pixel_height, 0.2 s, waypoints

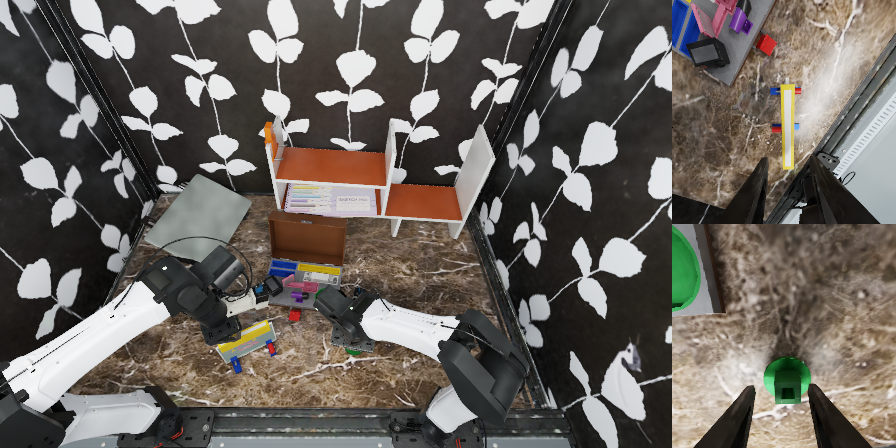R 56 848 329, 3 97 23, 98 1 -19, 54. L -218 718 300, 17 98 8, 46 0 -89, 44. Camera 882, 1 76 65, 100 -2 0

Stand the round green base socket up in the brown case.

R355342023497498497501 L233328164500500500501
